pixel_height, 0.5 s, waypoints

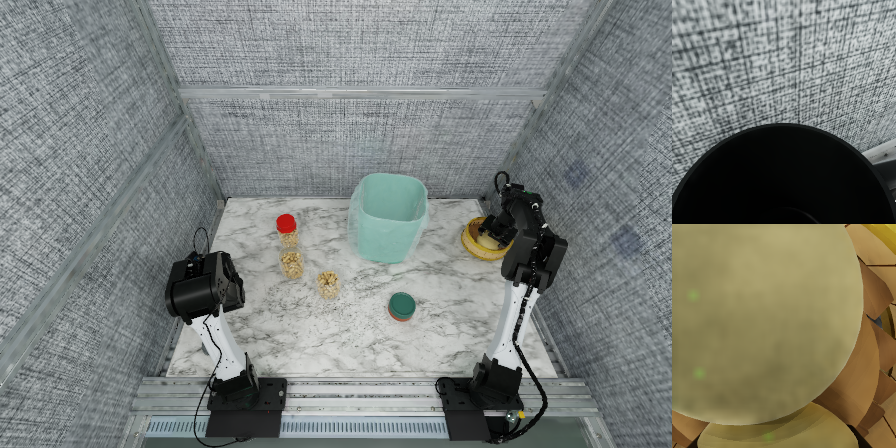R 567 823 605, 7 99 13, 72 4 -70, 60. L -471 809 462, -87 27 40, 43 3 90, 79. Camera 876, 0 77 64, 100 0 0

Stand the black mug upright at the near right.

R506226192519468481486 L202244207502541500476
